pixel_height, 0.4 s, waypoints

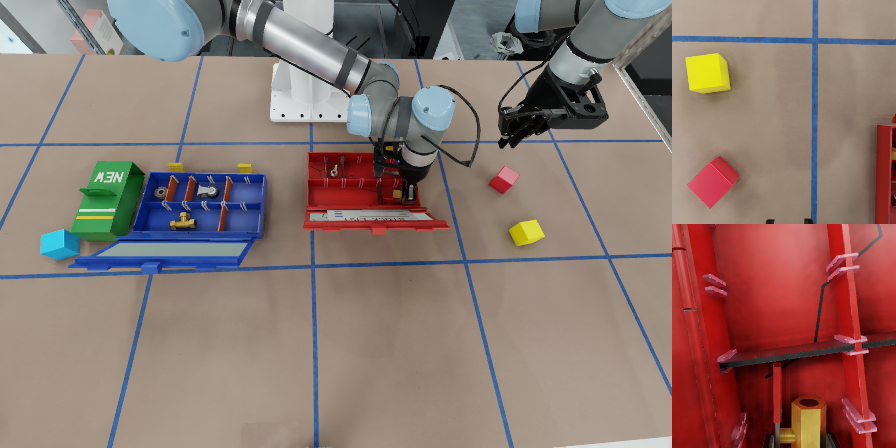R 225 673 405, 10 100 0, 10 -1 99, 40. L 418 486 439, 0 100 0, -100 0 -4, 24. Camera 704, 4 91 42, 100 -5 0

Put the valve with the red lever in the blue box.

R404196019500500500499 L510141219500500499501
